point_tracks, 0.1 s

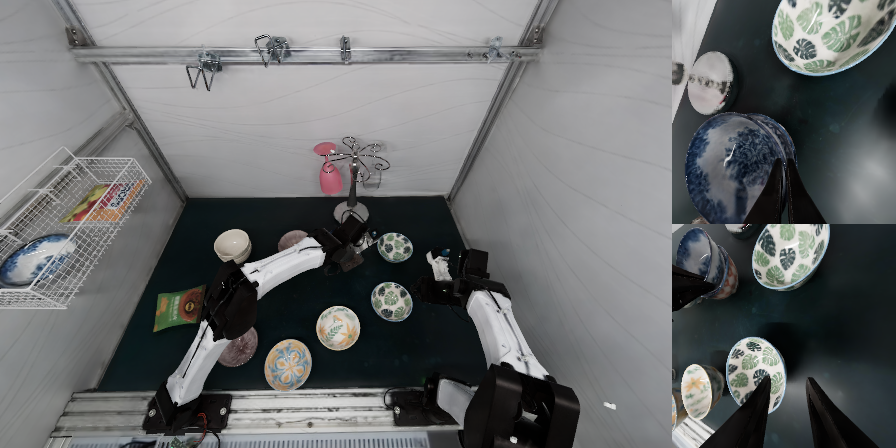R 245 190 751, -36 17 92, 93 18 33, 39. L 53 100 858, 28 18 94, 47 83 -29, 6. Camera 798, 0 -64 -76
0: (452.0, 292.3, 0.641)
1: (411.9, 288.5, 0.742)
2: (428.6, 290.4, 0.761)
10: (342.6, 251.5, 0.745)
11: (353.8, 257.6, 0.854)
12: (350.0, 250.9, 0.862)

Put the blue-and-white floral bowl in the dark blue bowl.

0: (452.1, 292.3, 0.641)
1: (411.8, 288.4, 0.741)
2: (428.7, 290.4, 0.761)
10: (342.9, 251.2, 0.743)
11: (353.7, 256.4, 0.854)
12: (350.8, 251.1, 0.860)
